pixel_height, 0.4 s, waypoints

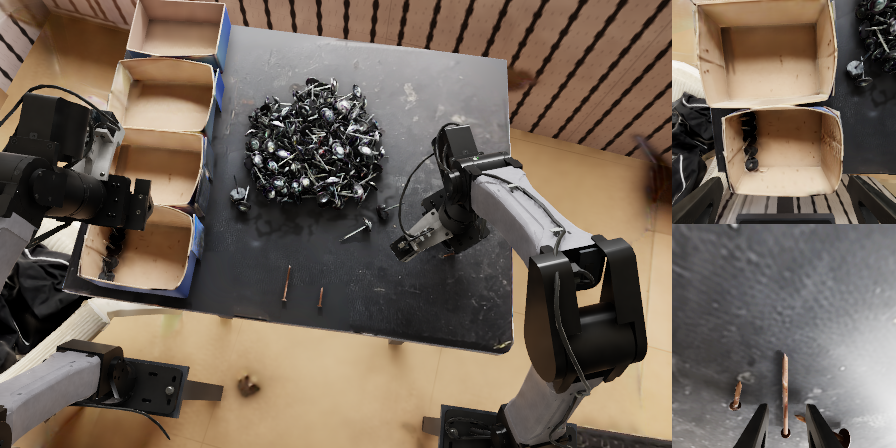R 190 884 284, 0 100 1, -51 0 86, 28. L -315 714 274, 3 96 28, 99 0 -13, 92. Camera 903, 0 95 32, 100 0 0

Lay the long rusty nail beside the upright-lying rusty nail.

R444236010499500500499 L116203188500500500501
